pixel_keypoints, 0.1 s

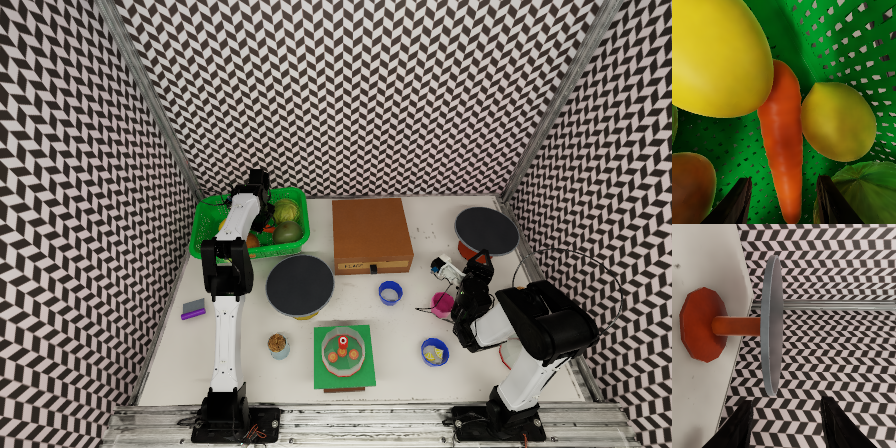R 403 102 891, 50 -64 59, 1 -67 -74, 48. L -258 -2 1087, -17 31 93, 43 -83 36, 46. Camera 892, -2 -63 -77

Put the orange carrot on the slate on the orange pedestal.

R633604500639566503649542496 L424486530430493525422513529
